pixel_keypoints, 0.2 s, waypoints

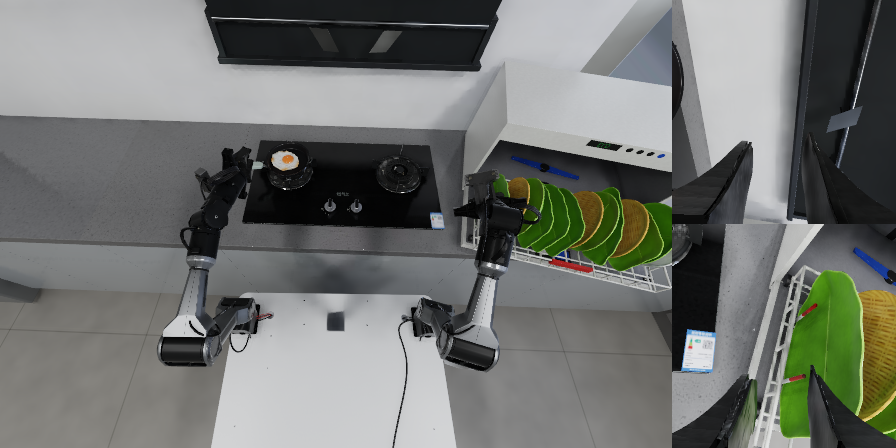R 392 -58 740, 34 -23 91, 92 -14 -37, 30. L -236 -177 739, 20 -79 58, 3 -59 -81, 30. Camera 865, 1 -48 -88

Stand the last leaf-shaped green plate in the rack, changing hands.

R640477537618468534639459538 L392449500409391505413409496
